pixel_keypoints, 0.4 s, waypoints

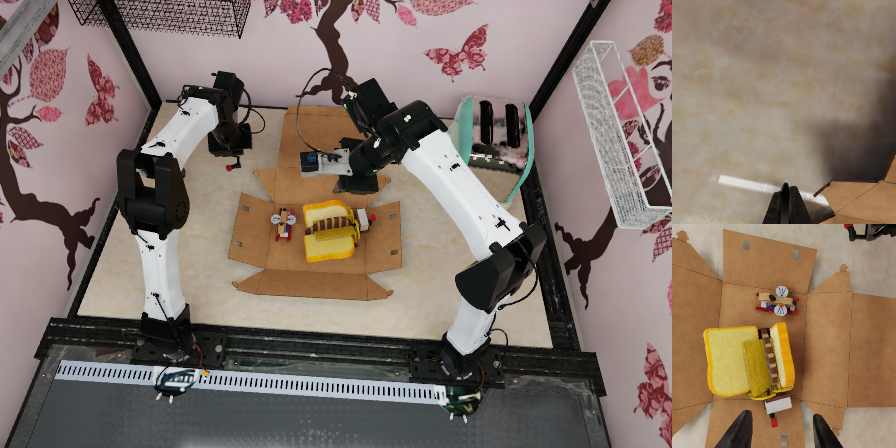R 3 -84 789, -48 28 83, -11 -96 25, 37. L -257 -185 1030, -2 24 97, 99 -14 5, 5. Camera 915, 2 -50 -87

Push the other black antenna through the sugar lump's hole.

R533403504503463503499419505 L390375467415396470408395474
